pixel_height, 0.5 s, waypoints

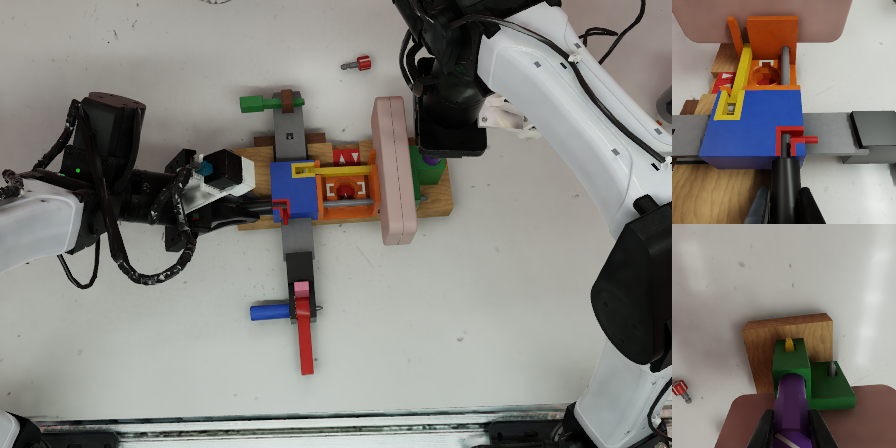R 139 729 332, 0 100 -1, -1 -1 -100, 21. L -70 801 275, 86 50 7, 8 0 -100, 16. Camera 854, 4 95 31, 100 -4 0

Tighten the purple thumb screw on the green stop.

R435141124500499501512 L248208053500498500484
